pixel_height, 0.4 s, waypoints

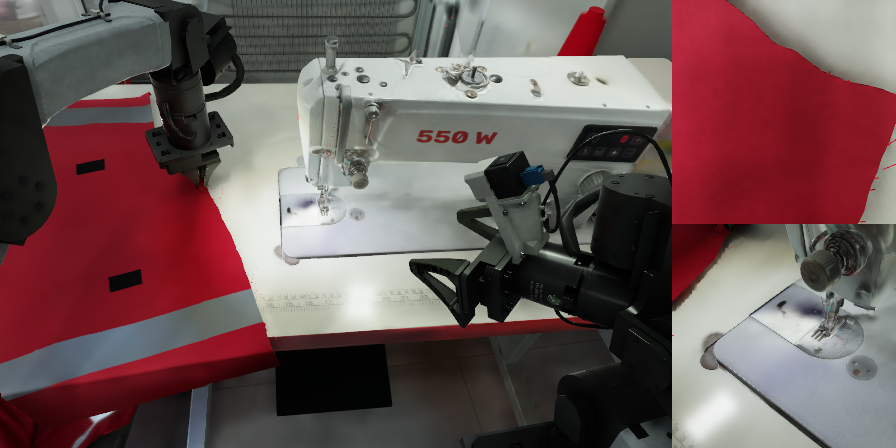R 141 389 311, -69 38 61, 66 1 75, 92. L -170 504 502, -2 100 6, 87 -2 50, 9. Camera 530, 5 76 65, 100 -6 0

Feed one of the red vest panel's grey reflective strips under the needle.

R445242141500500500500 L193168042505493499491
